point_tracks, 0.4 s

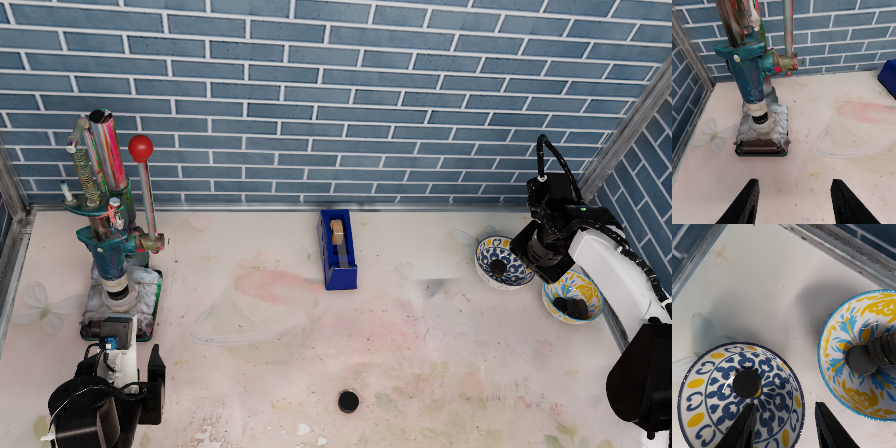R 377 71 1044, 18 29 94, 66 67 -33, 44. L -269 172 731, -10 -49 87, 98 8 16, 54. Camera 888, 14 -62 -77
0: (547.4, 246.0, 0.931)
1: (522.6, 250.1, 1.054)
2: (549.0, 273.6, 1.034)
10: (109.8, 427.0, 0.627)
11: (161.5, 355.2, 0.737)
12: (103.4, 352.8, 0.725)

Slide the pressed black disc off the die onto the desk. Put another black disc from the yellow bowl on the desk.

0: (562.8, 251.2, 0.915)
1: (555.5, 258.9, 1.032)
2: (566.0, 290.6, 1.003)
10: (109.8, 427.0, 0.627)
11: (161.7, 355.2, 0.737)
12: (103.2, 352.8, 0.725)
